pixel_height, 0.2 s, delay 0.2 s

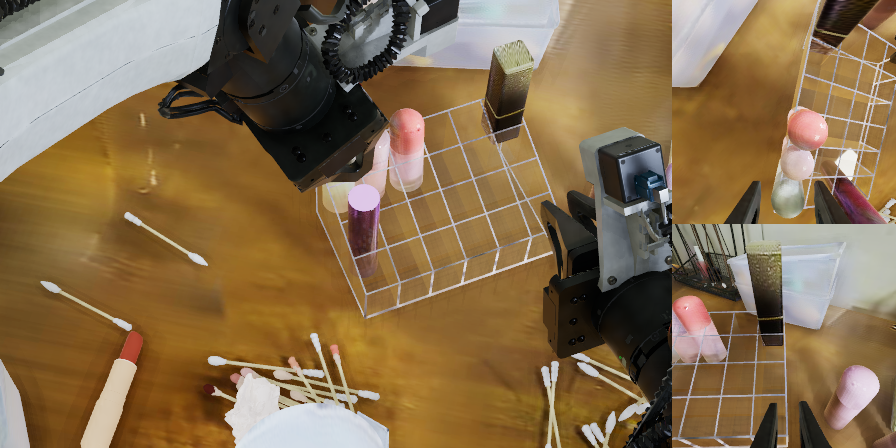R 154 719 443, -34 28 90, 93 0 36, 16. L 3 680 472, 33 92 20, 53 -1 -85, 37. Camera 765, 0 86 52, 100 0 0

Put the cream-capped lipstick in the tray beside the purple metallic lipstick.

R565218042499501499499 L342141086501500500499
